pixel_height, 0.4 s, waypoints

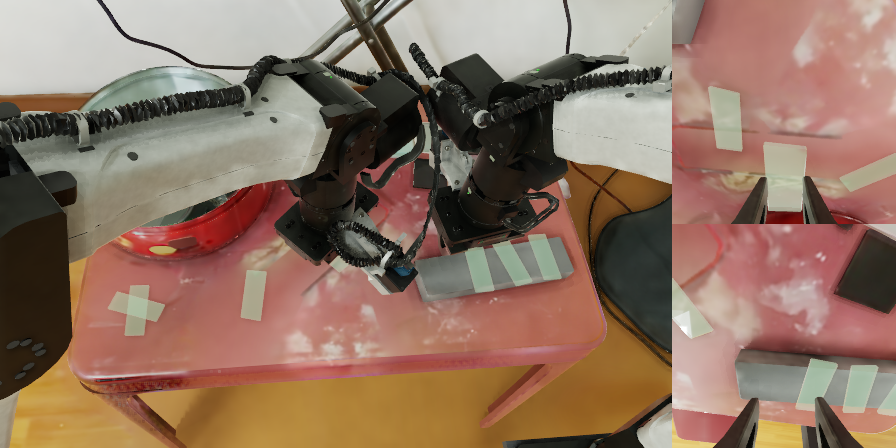R 171 512 263, 0 100 1, 96 0 27, 41. L 7 522 260, 2 100 3, -66 4 -75, 25. Camera 582, 3 87 49, 100 -3 0

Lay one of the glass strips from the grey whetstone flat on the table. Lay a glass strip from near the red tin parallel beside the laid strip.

R480252066499513499501 L337255044496509505495
